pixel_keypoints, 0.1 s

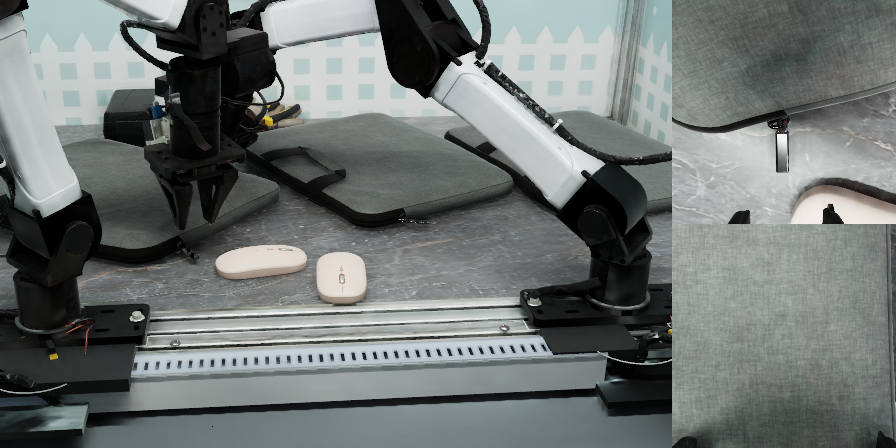R -196 -82 1322, -40 69 60, 57 -33 75, 78. L -169 -10 1103, -7 87 49, 82 -23 52, 34. Camera 502, 0 -91 -40

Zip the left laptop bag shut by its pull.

R396343504351459502395429502 L357344496377473498334489496
